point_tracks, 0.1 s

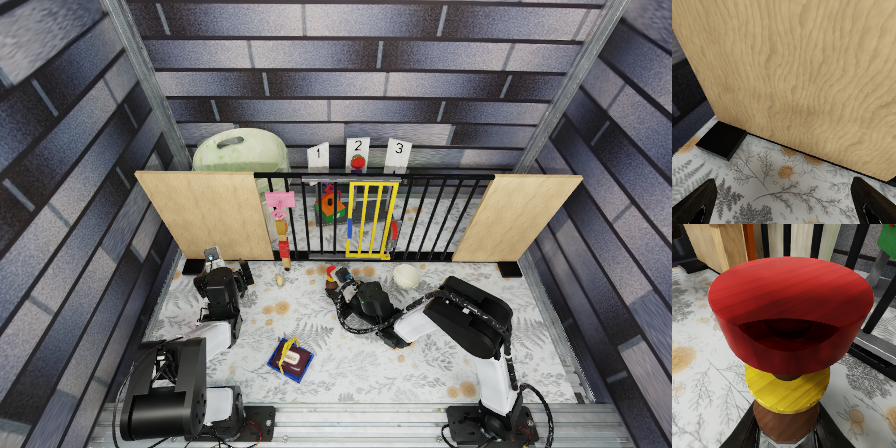R -8 185 943, -66 -30 69, 71 -54 45, 36. L -314 122 906, -34 -45 83, 93 -29 22, 95. Camera 886, 1 -64 -77
0: (362.9, 306.8, 0.861)
1: (326.4, 293.4, 0.931)
2: (340.0, 281.5, 0.956)
10: (226.1, 294.8, 0.807)
11: (244.0, 261.2, 0.919)
12: (202.7, 274.5, 0.893)

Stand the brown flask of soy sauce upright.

0: (362.9, 306.7, 0.860)
1: (322.3, 297.0, 0.923)
2: (343.9, 278.1, 0.963)
10: (230.6, 296.6, 0.800)
11: (242.4, 264.2, 0.907)
12: (213.4, 272.9, 0.890)
